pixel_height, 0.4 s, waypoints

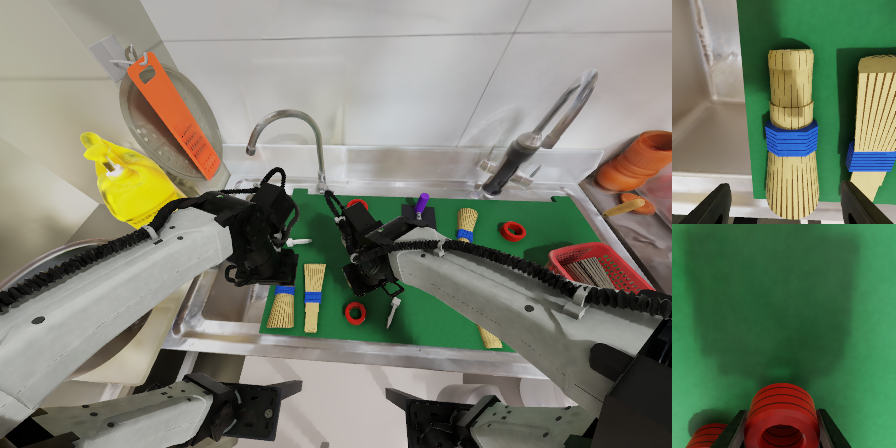R 52 513 181, -7 99 14, 90 0 44, 40. L -150 471 173, -3 100 3, 100 3 -4, 66. Camera 556, -3 83 56, 100 3 0

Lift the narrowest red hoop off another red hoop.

R364279043501500501460 L280282070496499499499
